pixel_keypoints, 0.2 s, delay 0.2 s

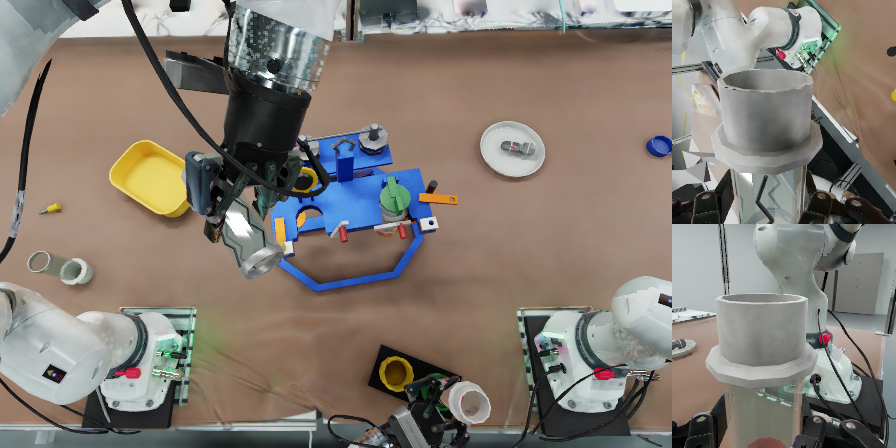R 246 331 683, 86 -41 31, 50 82 -30, 54. L -117 5 418, -34 83 45, 60 -17 78, 53. Camera 934, -2 -33 -94

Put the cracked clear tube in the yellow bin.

R578810500621742492631768509 L382339619387471568366480648
